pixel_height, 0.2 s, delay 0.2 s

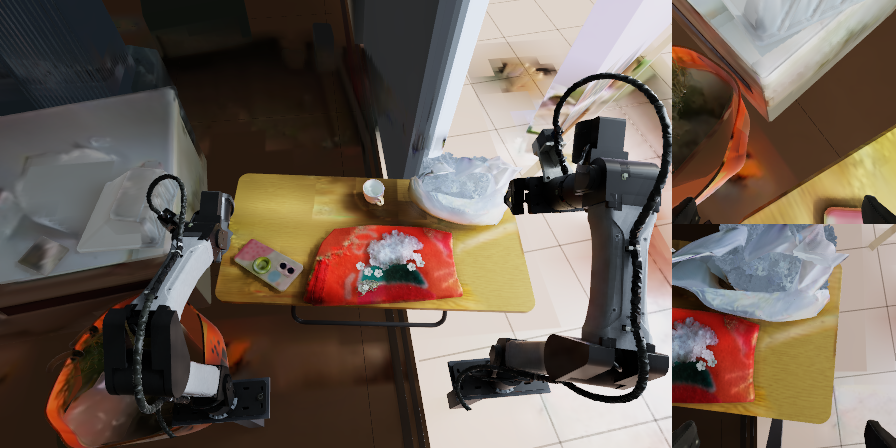R 365 652 441, -5 87 49, 100 2 8, 93. L -345 848 438, -50 80 33, 52 -2 85, 92. Camera 968, -2 86 51, 100 2 0

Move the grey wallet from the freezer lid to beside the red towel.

R532198317 L176247129501508498502
